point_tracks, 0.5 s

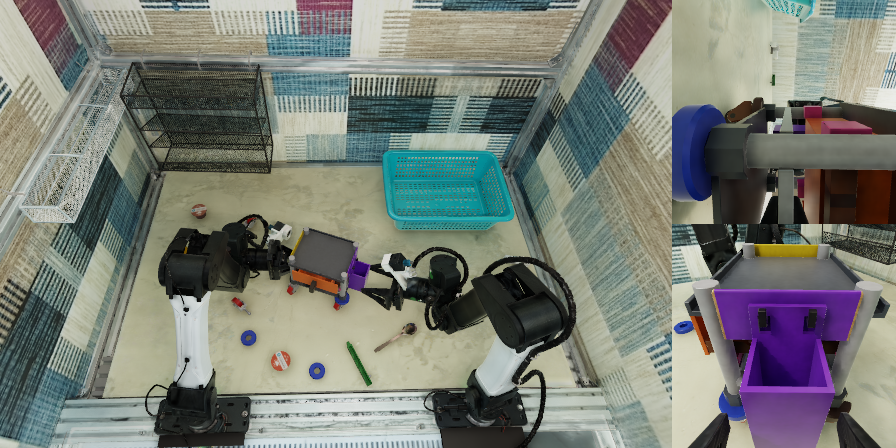R 84 136 987, -93 -15 33, 33 -74 58, 64. L -83 96 1037, 100 4 2, 4 -59 -80, 6. Camera 982, 1 -57 -82
0: (419.2, 289.5, 0.948)
1: (365.4, 294.1, 0.963)
2: (374.9, 265.7, 1.012)
10: (257.2, 259.5, 1.035)
11: (303.7, 258.8, 1.027)
12: (304.0, 264.0, 1.047)

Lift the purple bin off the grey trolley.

0: (411.2, 286.9, 0.953)
1: (357.7, 290.5, 0.967)
2: (367.8, 262.6, 1.015)
10: (257.1, 259.5, 1.035)
11: (303.7, 259.4, 1.029)
12: (303.9, 263.5, 1.045)
